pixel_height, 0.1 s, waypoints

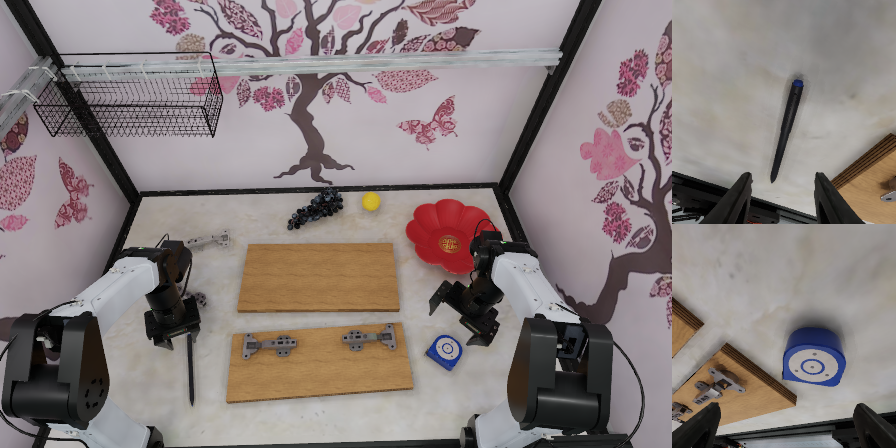R 240 796 368, -26 96 -5, 75 17 -63, 93. L -346 818 348, -3 98 -17, 91 10 41, 43. Camera 891, -1 77 63, 100 1 0

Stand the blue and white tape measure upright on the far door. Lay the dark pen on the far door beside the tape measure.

R454335085484499492501 L181344077489512486501
